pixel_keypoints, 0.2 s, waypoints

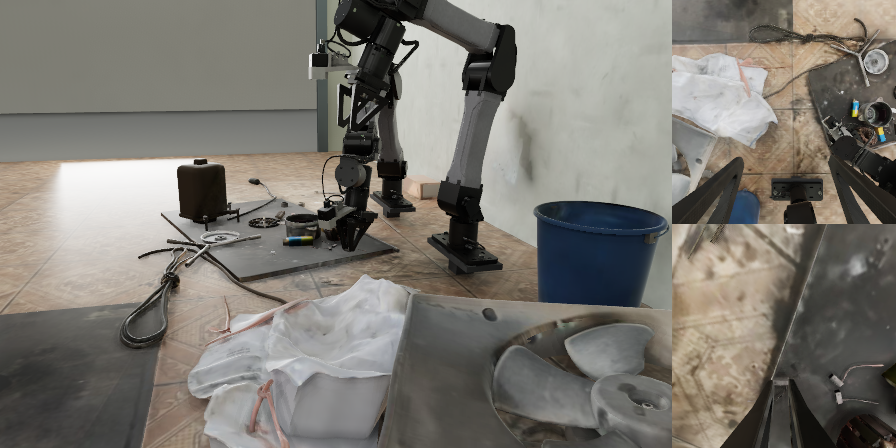R 31 51 1244, -14 98 11, -75 -18 63, 16. L 24 -192 971, -41 90 15, -22 -26 94, 92. Camera 410, 0 -96 -27

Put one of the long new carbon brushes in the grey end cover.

R516414489512490492506487484 L539258500
